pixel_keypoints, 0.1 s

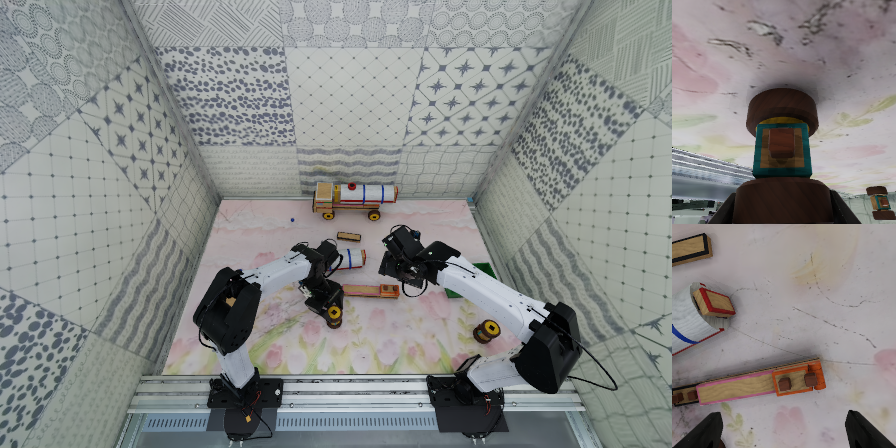R 186 144 826, -4 23 97, 94 34 -4, 76. L -6 271 835, 39 79 48, 63 -61 49, 51. Camera 894, 0 -63 -78

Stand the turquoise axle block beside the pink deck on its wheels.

R573566500545561500577580500 L478590469499622464493634490
